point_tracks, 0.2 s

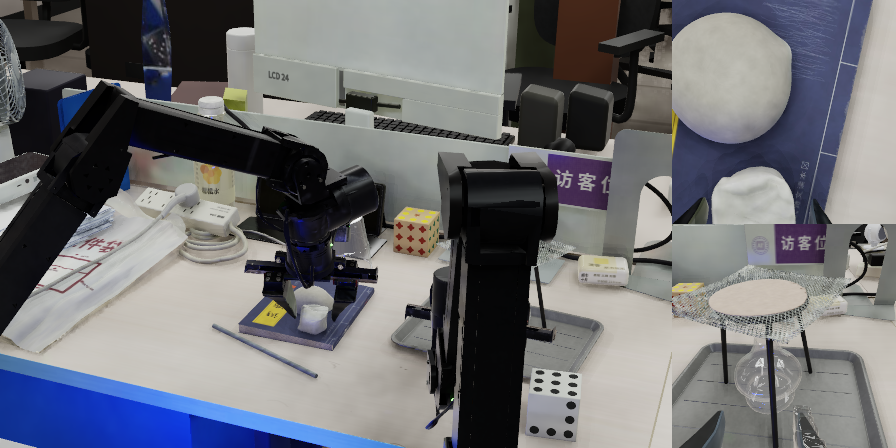R 185 94 1278, 32 -24 92, 94 14 -29, 35. L -29 117 1421, 4 74 67, 99 6 -13, 50. Camera 699, 0 -92 -39
0: (470.6, 337.0, 1.168)
1: (469.0, 299.1, 1.286)
2: (514.7, 306.8, 1.270)
10: (309.0, 246.9, 1.340)
11: (340.4, 314.7, 1.416)
12: (288.4, 310.8, 1.426)

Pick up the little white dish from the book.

0: (470.9, 337.0, 1.168)
1: (468.7, 299.0, 1.286)
2: (515.2, 306.8, 1.270)
10: (309.1, 246.9, 1.340)
11: (341.4, 314.9, 1.416)
12: (287.3, 310.8, 1.426)
